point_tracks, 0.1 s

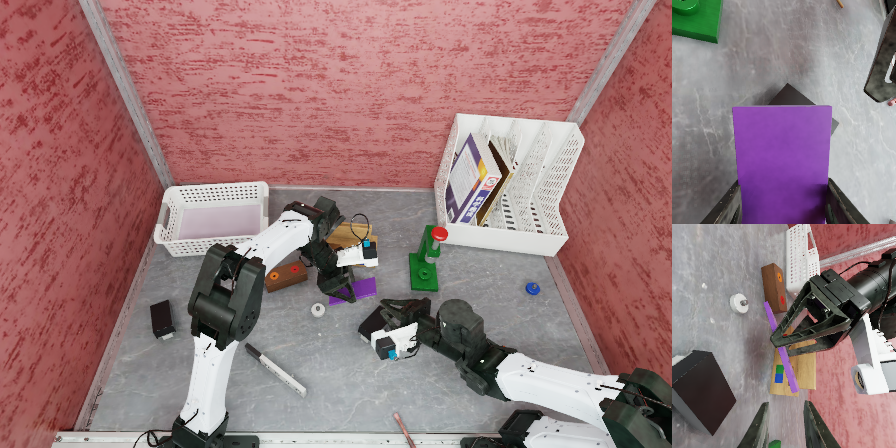R 111 184 829, -70 -27 66, -4 -91 -42, 28. L 35 155 897, 56 71 43, -3 53 -84, 55. Camera 884, 2 -64 -77
0: (434.8, 334.0, 0.750)
1: (386.6, 317.3, 0.839)
2: (387.0, 299.4, 0.819)
10: (321.3, 255.4, 0.846)
11: (350.8, 300.8, 0.866)
12: (350.7, 279.1, 0.929)

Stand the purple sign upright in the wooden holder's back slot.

0: (437.1, 336.5, 0.754)
1: (388.1, 322.0, 0.842)
2: (386.4, 305.3, 0.819)
10: (325.9, 260.0, 0.838)
11: (351.3, 302.3, 0.873)
12: (352.2, 292.0, 0.903)
